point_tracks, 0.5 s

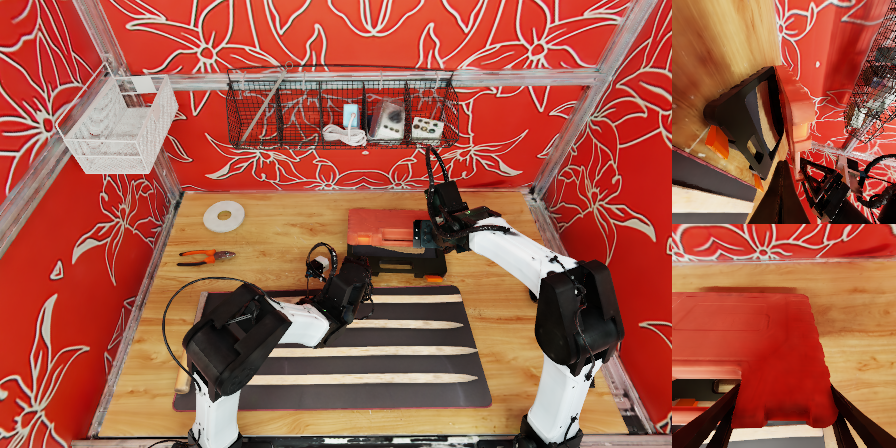R 250 33 950, 5 11 99, 100 4 -6, 81. L 66 90 918, 30 -49 82, 9 -84 -53, 0. Camera 875, -1 -65 -76
0: (447.1, 233.1, 0.831)
1: (415.3, 236.5, 0.953)
2: (455.9, 238.1, 0.947)
10: (349.4, 292.5, 0.820)
11: (363.6, 257.9, 0.913)
12: (362.5, 264.4, 0.924)

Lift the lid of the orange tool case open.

0: (446.7, 233.5, 0.832)
1: (415.5, 236.3, 0.954)
2: (454.6, 237.9, 0.949)
10: (352.6, 278.3, 0.878)
11: (365.6, 246.9, 0.971)
12: (364.6, 253.1, 0.981)
